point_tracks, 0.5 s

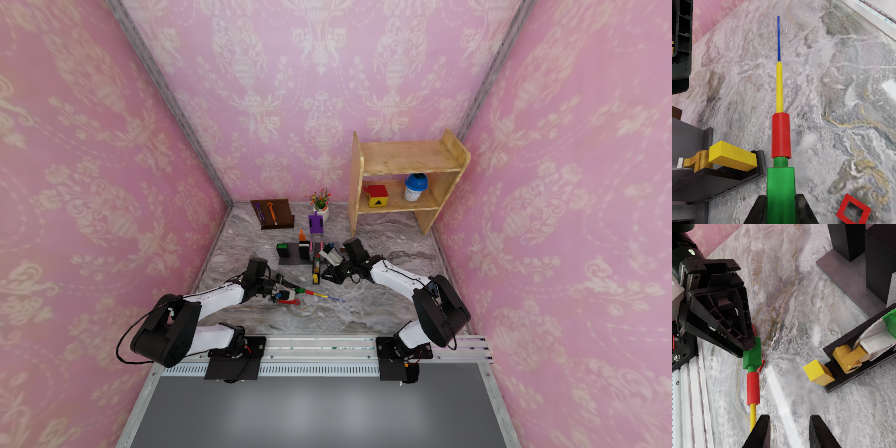R -45 201 819, -80 33 50, 38 -36 85, 25. L -160 268 834, 87 24 42, -20 97 -14, 18. Camera 898, 0 -62 -79
0: (349.9, 267.7, 0.759)
1: (322.4, 277.6, 0.800)
2: (327.2, 271.2, 0.838)
10: (266.7, 286.6, 0.783)
11: (295.6, 294.6, 0.831)
12: (297.7, 285.2, 0.836)

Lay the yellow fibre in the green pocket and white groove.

0: (360.7, 254.2, 0.740)
1: (335.8, 257.2, 0.817)
2: (340.6, 252.6, 0.838)
10: (265.0, 283.1, 0.777)
11: (294.5, 289.5, 0.827)
12: (295.7, 283.8, 0.831)
